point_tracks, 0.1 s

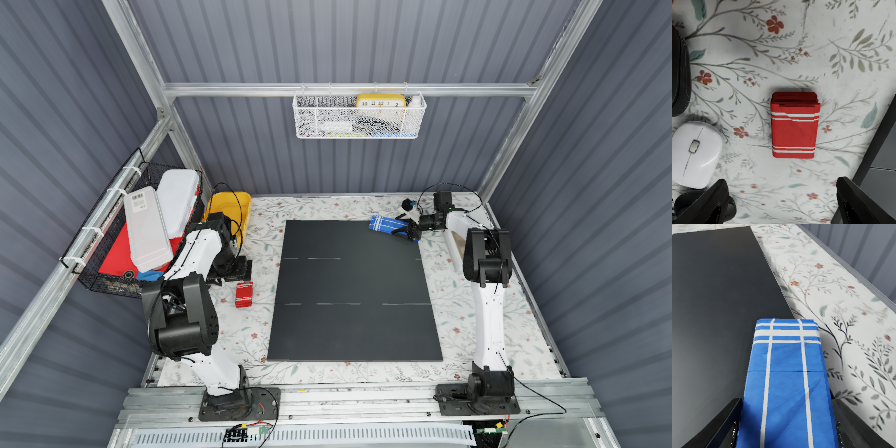R 227 7 1087, -83 10 55, 31 -74 60, 61. L -309 174 877, -5 63 78, 99 -7 12, 78. Camera 887, 1 -63 -78
0: (429.0, 222.7, 1.021)
1: (394.7, 234.2, 1.062)
2: (398.7, 218.0, 1.111)
10: (223.8, 260.5, 0.783)
11: (250.4, 279.9, 0.883)
12: (216.9, 283.1, 0.871)

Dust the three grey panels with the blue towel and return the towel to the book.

0: (419.0, 223.1, 1.017)
1: (385.4, 233.8, 1.064)
2: (390.0, 219.0, 1.108)
10: (223.8, 260.5, 0.783)
11: (250.5, 279.9, 0.883)
12: (216.8, 283.2, 0.871)
